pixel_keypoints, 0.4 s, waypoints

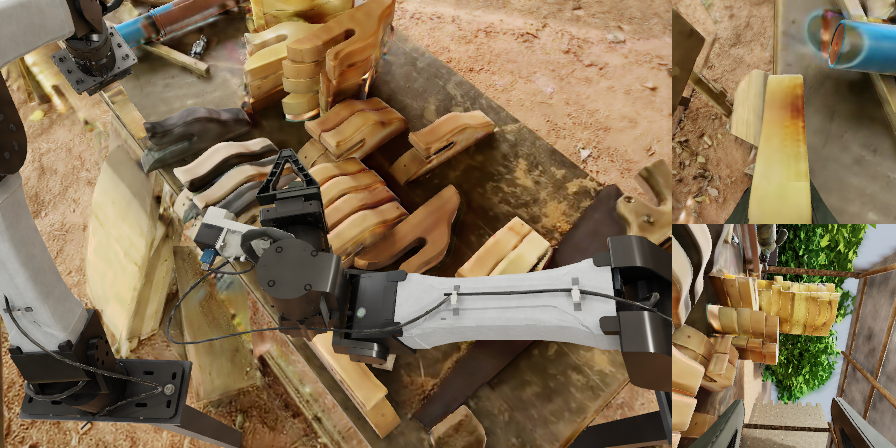R -54 -60 580, -13 -86 49, -9 -48 -87, 63. L -386 -241 795, -32 6 95, 76 -57 29, 29. Camera 657, -2 -47 -88

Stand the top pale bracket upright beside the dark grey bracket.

R464553463457443464449385466 L273262543287303531277311541
